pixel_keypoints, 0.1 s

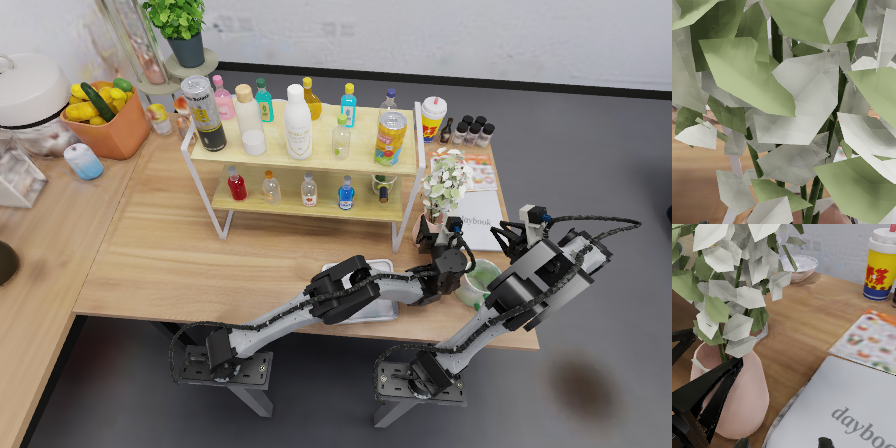R 403 10 911, -56 -54 63, 83 -45 34, 30. L 265 -12 987, -2 -85 53, 99 4 10, 65. Camera 932, 3 -56 -83

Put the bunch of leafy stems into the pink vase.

R706549500656512501668500498 L610570460619508466584507465
